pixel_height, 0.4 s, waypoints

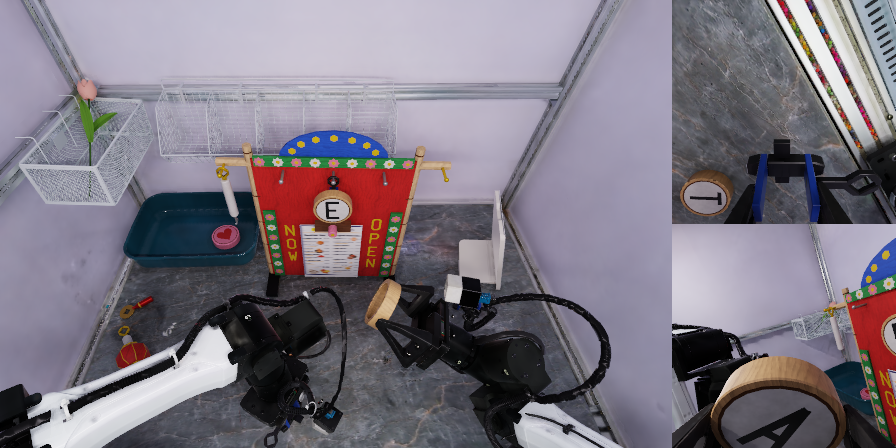R 88 491 269, -87 -35 36, 25 30 92, 77. L -74 674 171, 14 98 -13, -50 -4 -86, 38. Camera 817, 1 75 67, 100 -2 0

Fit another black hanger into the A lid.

R386315310508504498487 L296386190464430491486
